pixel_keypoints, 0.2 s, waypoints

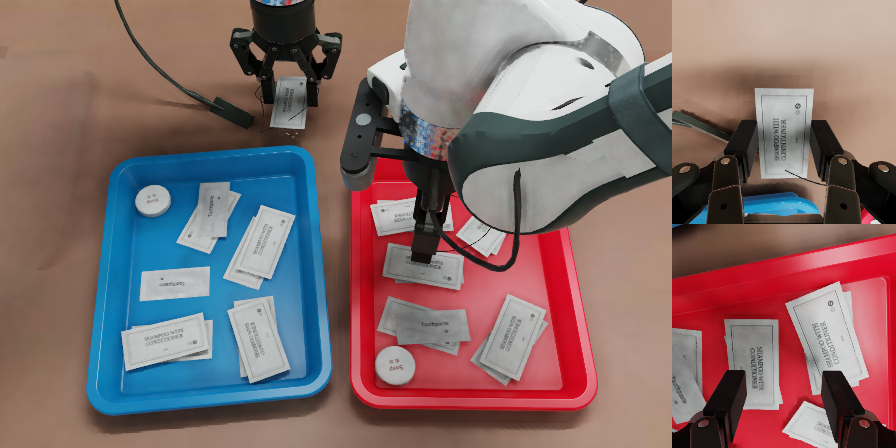R 106 5 754, 2 51 86, 20 -84 50, 57. L -62 -179 881, 0 51 86, 100 6 -4, 46. Camera 702, -1 -51 -86

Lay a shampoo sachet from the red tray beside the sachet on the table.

R601424500585556499593470502 L449208500475310500436306500
